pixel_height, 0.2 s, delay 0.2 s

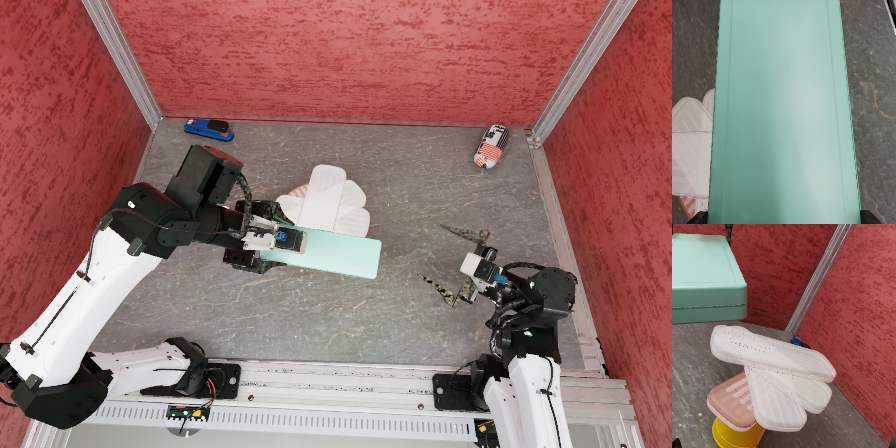R 183 649 322, -88 -4 47, 45 -42 79, 94. L -82 609 319, 64 75 18, -19 38 -91, 66. Camera 916, 1 86 51, 100 -1 0

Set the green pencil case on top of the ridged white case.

R415262270497473501501 L284243307500500500487
